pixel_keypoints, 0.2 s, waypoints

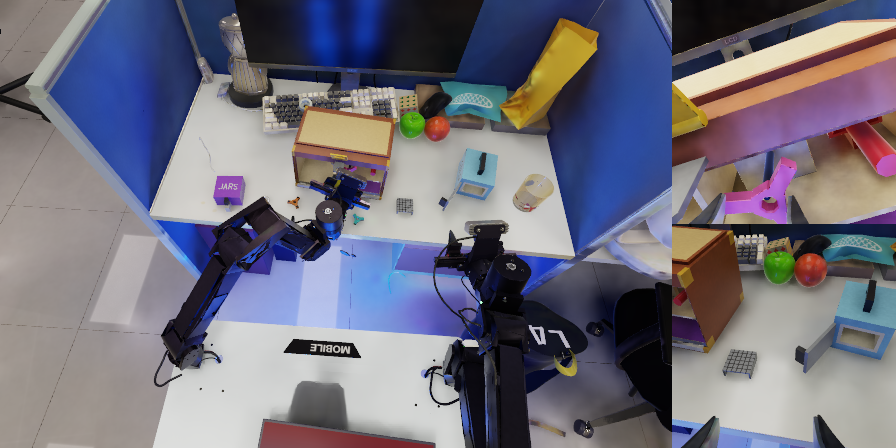R 281 24 805, -8 -67 74, 100 -5 6, 43. L 28 -139 991, 24 -86 46, 92 35 18, 32. Camera 908, 2 -48 -88

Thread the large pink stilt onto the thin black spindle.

R646578500611517500641515500 L501475505518425504504417506
